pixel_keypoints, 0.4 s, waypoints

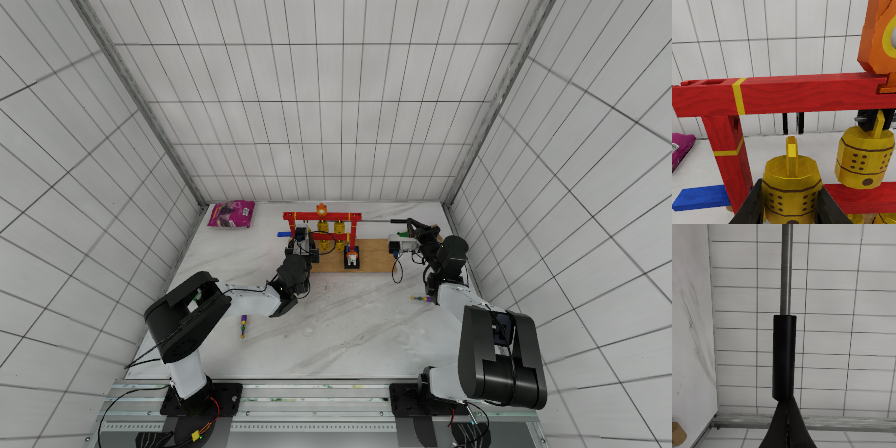R 236 -9 743, -32 -72 61, -2 -64 -77, 0. L -100 34 773, 3 -76 65, 100 4 0, 36. Camera 794, -1 -64 -77

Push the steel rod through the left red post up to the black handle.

R596541498574499499575493499 L465563498476515495463514496
